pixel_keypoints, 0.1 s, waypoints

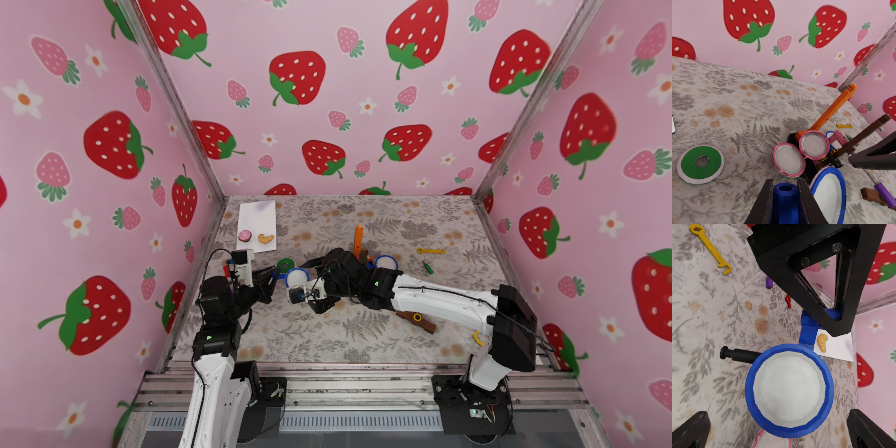R -80 162 748, -73 11 67, -15 -99 -1, 91. L -172 130 755, 52 -49 70, 81 2 -59, 17. Camera 886, -1 -63 -78

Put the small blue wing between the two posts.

R504595522469618506470554508 L406614500441570506436568493
